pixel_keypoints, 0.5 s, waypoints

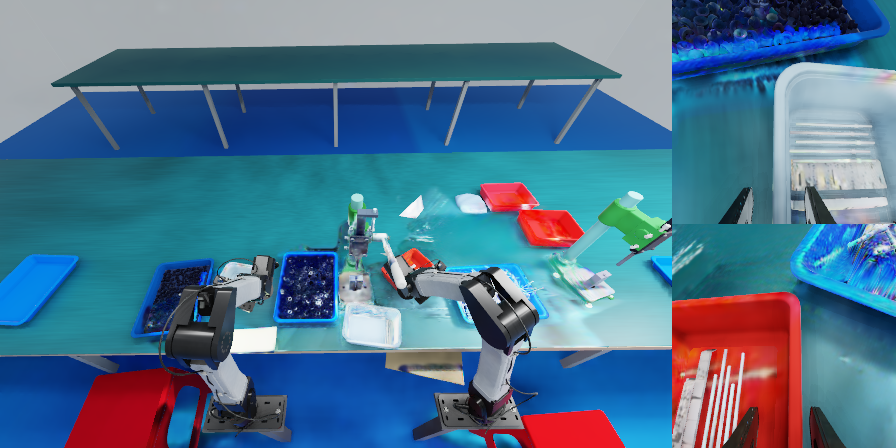R 309 212 935, 53 10 84, 56 70 -44, 34. L -335 246 901, -67 28 69, 21 -82 54, 34. Camera 876, -1 -68 -74

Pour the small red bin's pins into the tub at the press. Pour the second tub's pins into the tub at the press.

R577592495585584488589590504 L418599495404601485401609506
